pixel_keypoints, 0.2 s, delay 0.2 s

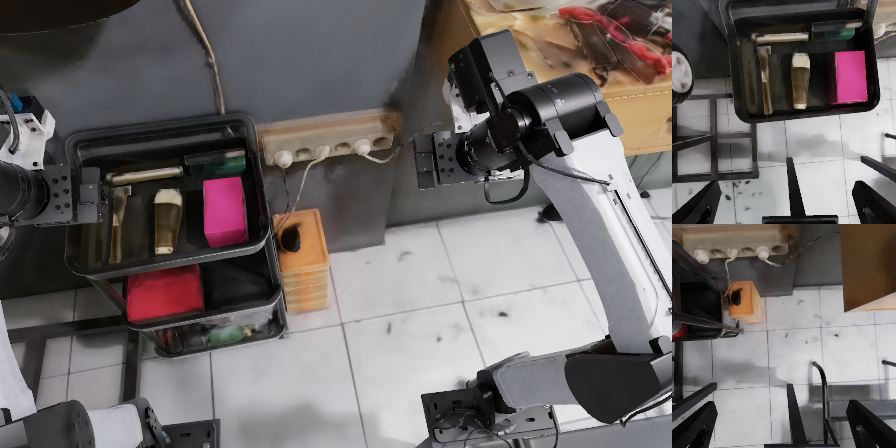R 165 -79 684, -8 7 99, 99 -12 9, 95. L -352 -25 635, -6 8 99, 99 -8 7, 95. Camera 848, 2 -52 -85

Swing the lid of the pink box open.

L212435574299455561213471557
